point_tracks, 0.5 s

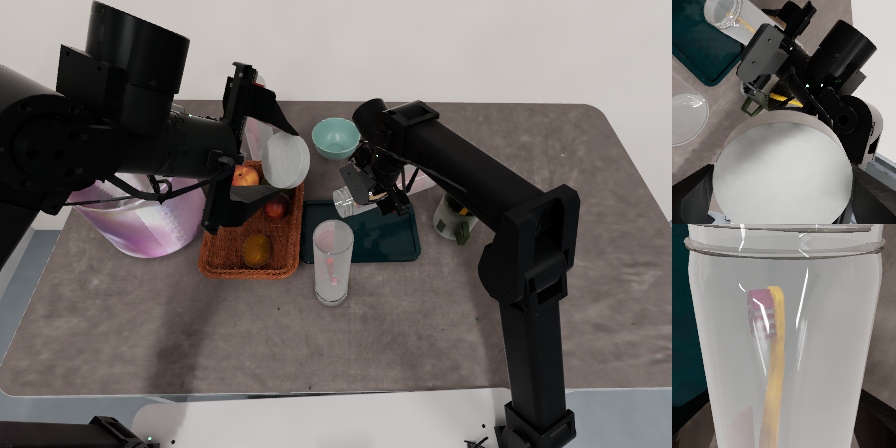R 88 -71 760, -4 29 96, -39 -88 26, 63. L -65 -74 421, 58 -4 81, 31 -91 -27, 66. Camera 700, 2 -53 -85
0: (387.4, 165.4, 0.645)
1: (385.9, 207.7, 0.749)
2: (369.4, 174.3, 0.770)
10: (187.7, 147.6, 0.324)
11: (291.1, 125.1, 0.410)
12: (271.8, 194.9, 0.433)

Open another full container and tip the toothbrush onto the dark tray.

0: (372.0, 176.1, 0.667)
1: (383.6, 201.4, 0.776)
2: (374.4, 185.9, 0.787)
10: (187.8, 147.6, 0.324)
11: (286.5, 142.4, 0.415)
12: (276.3, 179.2, 0.428)
